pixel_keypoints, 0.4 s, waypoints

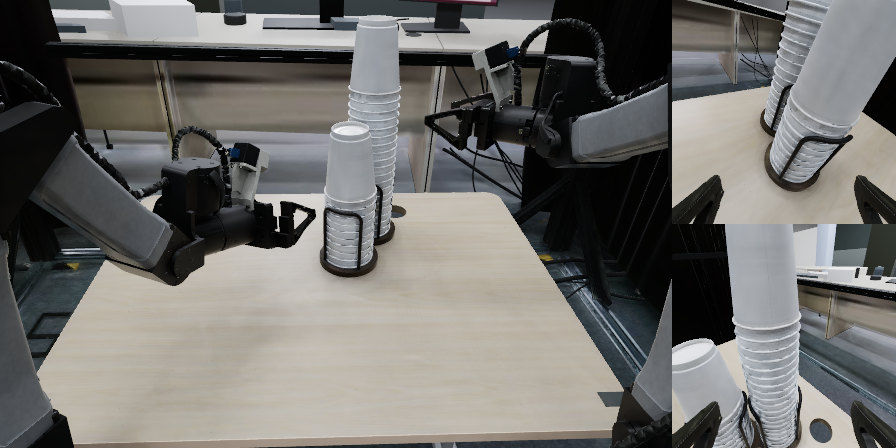R 177 -178 764, -80 -26 53, 60 -40 70, 93. L -77 -18 745, 63 -20 75, 78 10 -62, 93. Camera 533, 1 -83 -55

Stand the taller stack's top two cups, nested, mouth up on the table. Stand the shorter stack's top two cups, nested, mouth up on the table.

R664343534578334503602293497 L410515524496477494448462503
